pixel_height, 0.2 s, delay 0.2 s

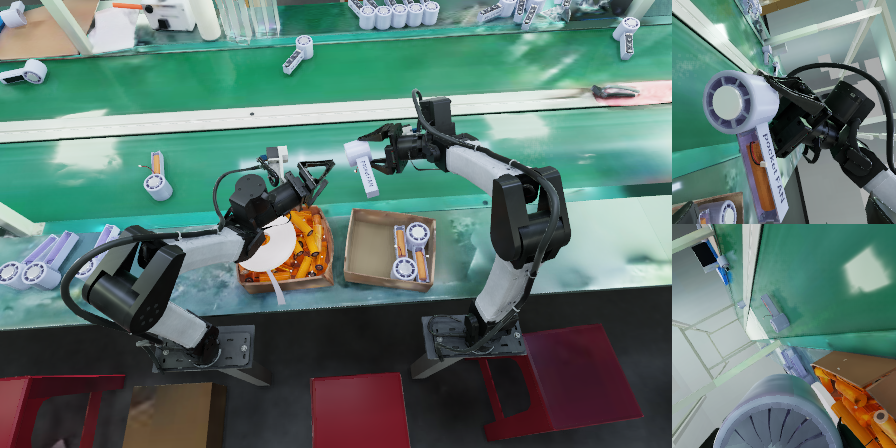R 59 714 573, -88 40 24, 25 84 -48, 58. L -36 680 480, 80 4 60, 18 -97 -19, 91. Camera 899, -2 89 46, 100 2 0

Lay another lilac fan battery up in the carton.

R365155211487503517459 L325173226502494494501
